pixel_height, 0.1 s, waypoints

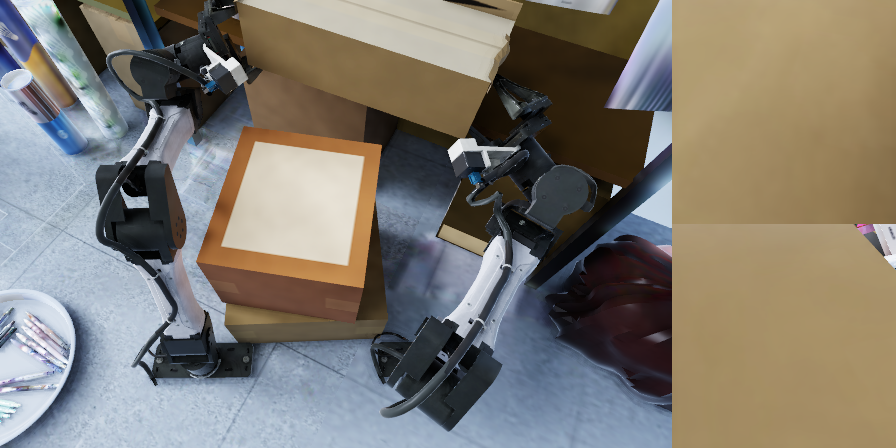R 218 450 459, -55 -23 80, 30 -95 -7, 89. L -120 442 619, 94 -25 23, 27 96 -7, 90. Camera 890, 1 87 49, 100 -1 0

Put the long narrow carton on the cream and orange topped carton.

R468106452506493490499 L272032460510507503498
